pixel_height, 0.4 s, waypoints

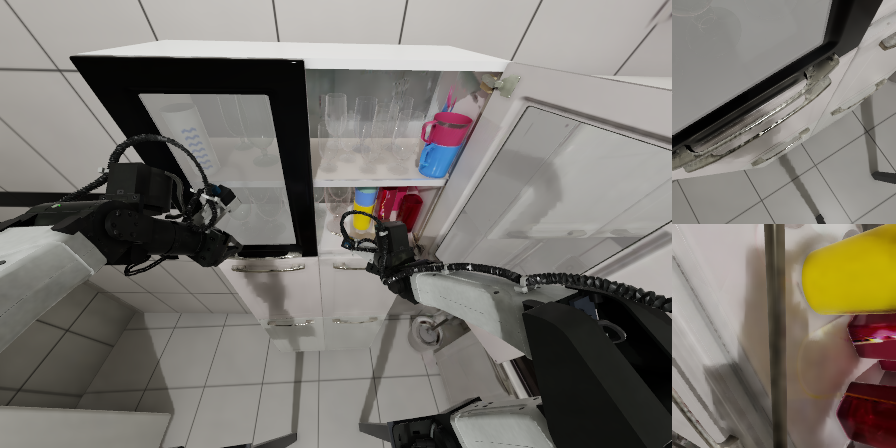R 129 491 373, -4 63 77, 33 -72 61, 5. L -234 366 290, 28 79 55, 87 3 -50, 43. Camera 582, 1 72 70, 100 -2 0

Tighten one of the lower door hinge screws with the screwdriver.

R379258100501532570495 L274242173536552501499
